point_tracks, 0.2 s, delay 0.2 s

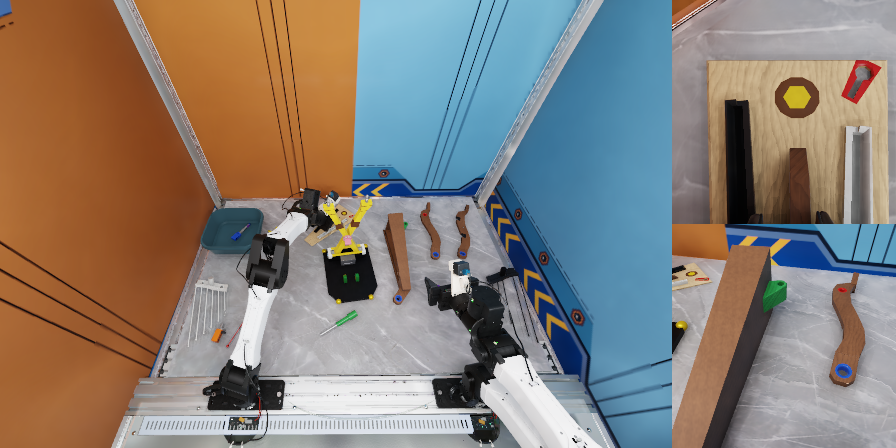R 316 161 818, -16 -48 86, 98 -15 10, 94. L -19 -19 1133, 48 5 87, 73 52 -44, 25. Camera 876, -1 -64 -76
0: (465.4, 308.3, 0.715)
1: (424.2, 281.4, 0.812)
2: (460.5, 274.8, 0.824)
10: (315.4, 217.4, 1.028)
11: (335.5, 222.3, 1.123)
12: (327.6, 216.7, 1.143)

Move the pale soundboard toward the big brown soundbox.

0: (465.4, 308.2, 0.715)
1: (424.2, 281.4, 0.812)
2: (460.5, 274.8, 0.824)
10: (315.5, 217.8, 1.028)
11: (333.3, 221.5, 1.128)
12: (329.8, 219.0, 1.137)
